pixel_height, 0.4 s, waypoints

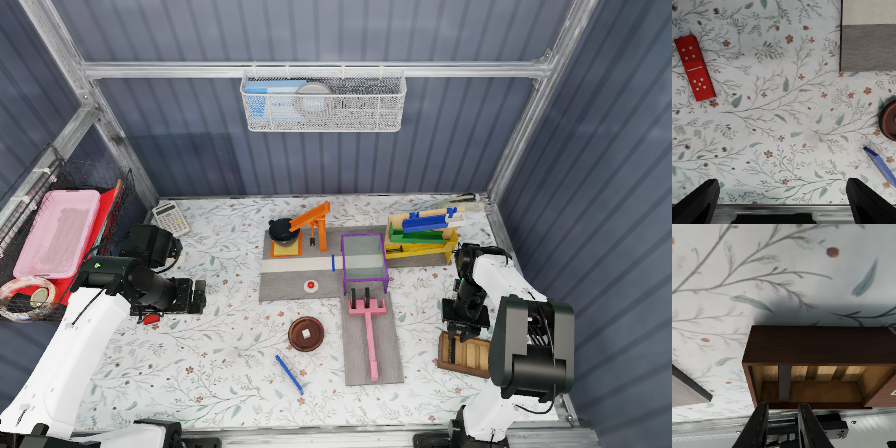R 281 851 345, -4 97 -26, 98 -2 -20, 20. L -335 707 361, -1 96 29, 100 1 2, 88. Camera 925, -1 78 63, 100 1 0

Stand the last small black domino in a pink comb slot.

R456336061502502500499 L181303218500500500501
